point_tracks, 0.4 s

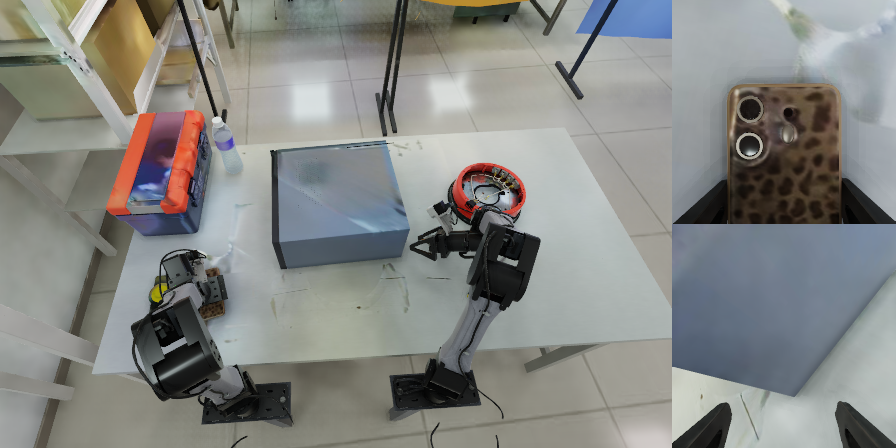R 238 53 1011, -84 5 53, 50 -28 82, 75. L -366 192 1000, -12 13 98, 96 -25 15, 74. Camera 956, -1 -54 -84
0: (461.4, 241.2, 0.947)
1: (413.2, 247.6, 0.972)
2: (423.3, 237.2, 1.050)
10: (196.6, 294.1, 0.882)
11: (224.6, 286.6, 1.007)
12: (191.4, 295.8, 0.993)

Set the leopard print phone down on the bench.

0: (459.7, 243.3, 0.956)
1: (411.9, 247.9, 0.974)
2: (420.7, 238.0, 1.055)
10: (196.7, 291.7, 0.884)
11: (224.0, 284.2, 1.008)
12: (193.1, 292.4, 0.997)
